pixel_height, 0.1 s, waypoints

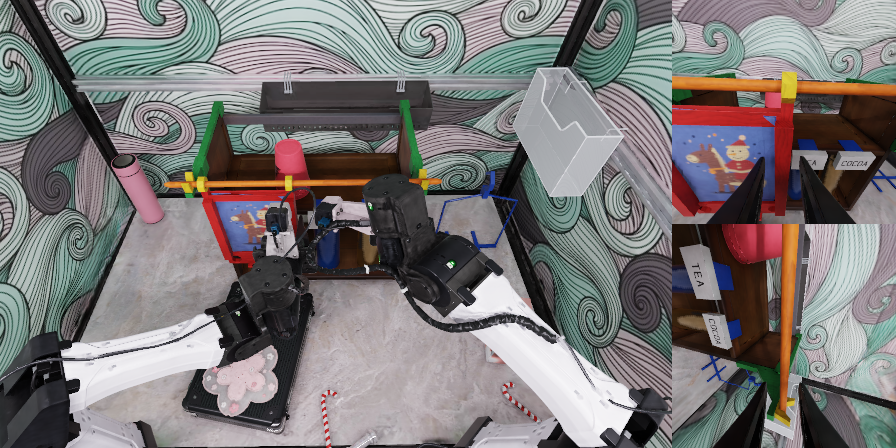R 77 458 467, -1 29 96, -2 -96 29, 34. L -89 536 463, 1 -1 100, 100 -3 -1, 36. Camera 880, -1 76 65, 100 1 0

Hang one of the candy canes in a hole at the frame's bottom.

R393204422500501503501 L290237328497498504499
